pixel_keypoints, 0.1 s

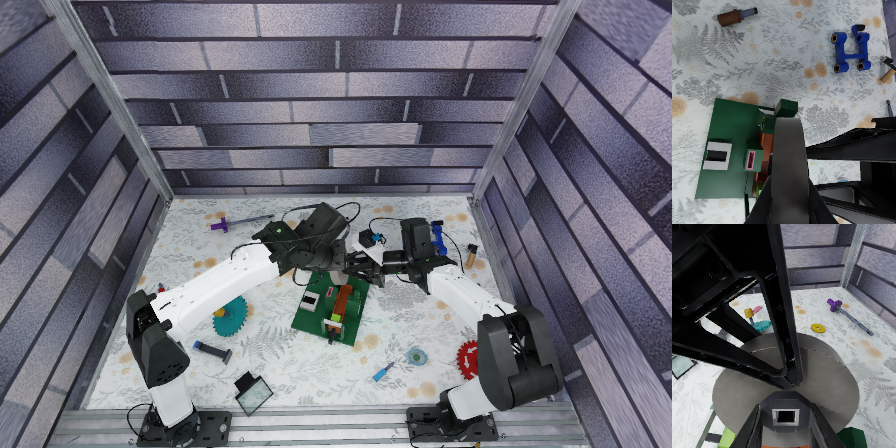R 32 101 808, -94 9 33, 15 -76 63, 34. L -3 81 786, 33 16 93, 94 -7 -32, 20. Camera 903, 0 -63 -78

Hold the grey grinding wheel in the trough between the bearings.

R561558500510577495514545504 L480544498503549502495550494
